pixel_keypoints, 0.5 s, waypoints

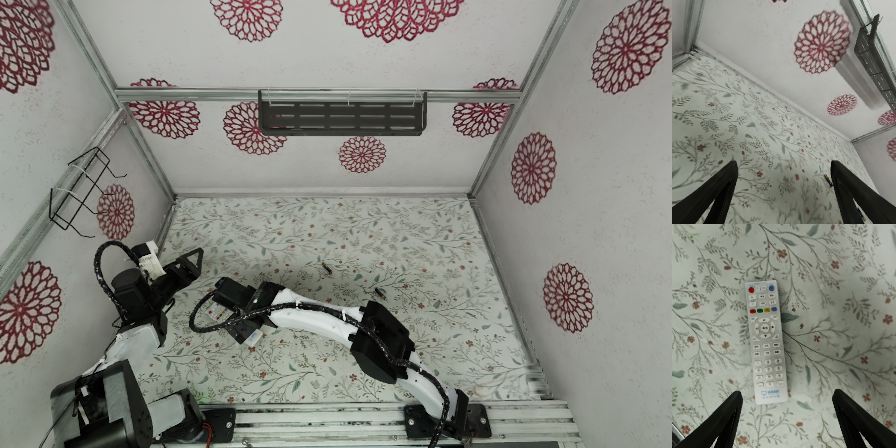R -232 246 857, -35 33 87, 62 -62 49, 85. L -391 92 862, 22 -59 77, 78 -37 -51, 84. Camera 915, 1 -62 -78

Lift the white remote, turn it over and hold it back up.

R412634498394667496421623496 L326602500365543502345559498
